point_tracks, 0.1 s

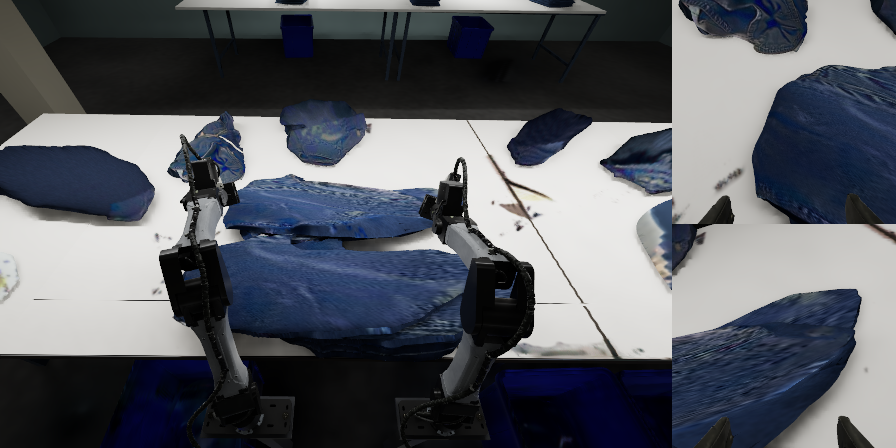R 318 -60 924, 19 -29 94, 94 32 -9, 62. L -360 -91 927, -21 -16 97, 95 -26 16, 65. Camera 850, 1 -66 -75
0: (442.3, 214.9, 0.811)
1: (423.9, 201.0, 0.928)
2: (449.3, 209.3, 0.920)
10: (215.1, 198.0, 0.811)
11: (235.9, 192.0, 0.933)
12: (208.8, 198.6, 0.920)

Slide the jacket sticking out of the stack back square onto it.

0: (442.4, 214.9, 0.811)
1: (424.0, 201.0, 0.928)
2: (449.1, 209.2, 0.920)
10: (204.8, 204.2, 0.777)
11: (224.7, 199.9, 0.903)
12: (196.2, 212.7, 0.881)
